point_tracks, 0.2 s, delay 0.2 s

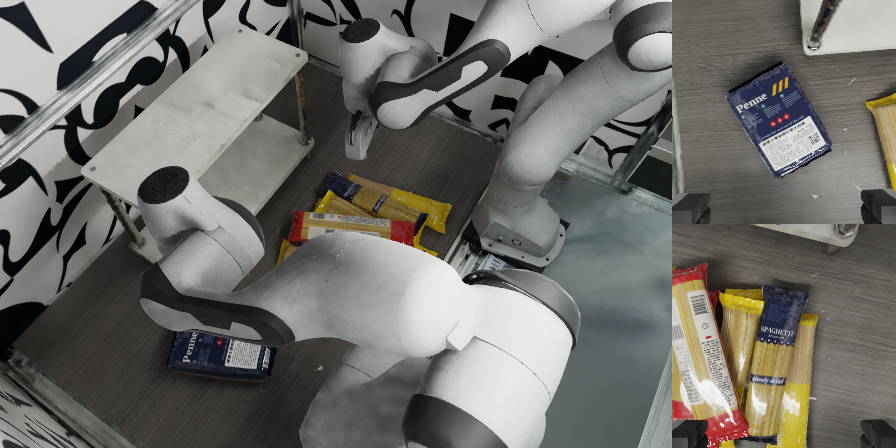R 73 -189 1215, 10 54 83, 32 -81 49, 78. L -219 107 956, 2 56 83, 59 -68 45, 78. Camera 1177, -2 -53 -84
0: (366.1, 97.4, 1.115)
1: (362.6, 154.3, 1.191)
2: (375.7, 121.3, 1.239)
10: (192.3, 249.4, 0.857)
11: (227.7, 265.8, 0.978)
12: (188.5, 307.2, 0.934)

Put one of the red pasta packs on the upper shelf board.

0: (350.8, 138.6, 1.130)
1: (353.5, 192.9, 1.204)
2: (362.4, 158.1, 1.254)
